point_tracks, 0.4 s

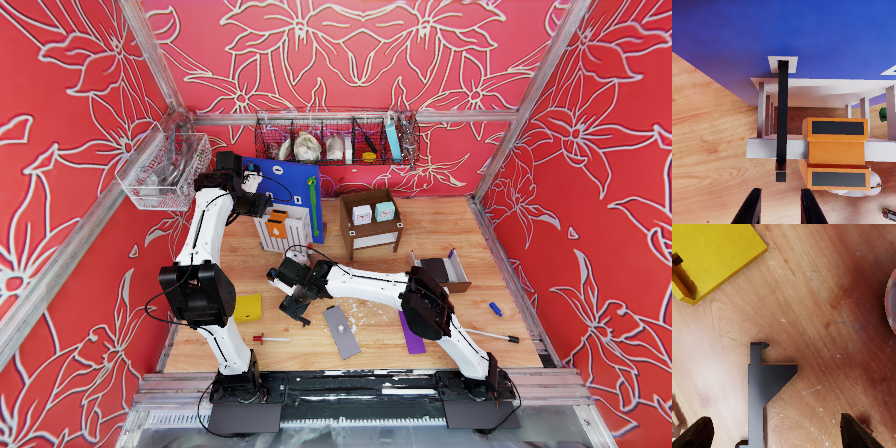R -128 239 844, -37 45 81, 47 -67 58, 78. L -247 -45 840, 9 17 98, 98 14 -12, 23. Camera 862, -1 -66 -75
0: (305.8, 291.3, 0.746)
1: (286.0, 314.3, 0.816)
2: (303.5, 288.0, 0.873)
10: (239.3, 199.2, 0.723)
11: (263.0, 210.4, 0.838)
12: (249.7, 208.4, 0.843)

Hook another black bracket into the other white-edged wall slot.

0: (304.3, 293.0, 0.754)
1: (285.2, 315.8, 0.823)
2: (302.6, 289.9, 0.880)
10: (239.2, 199.2, 0.723)
11: (263.1, 210.4, 0.838)
12: (249.7, 208.4, 0.843)
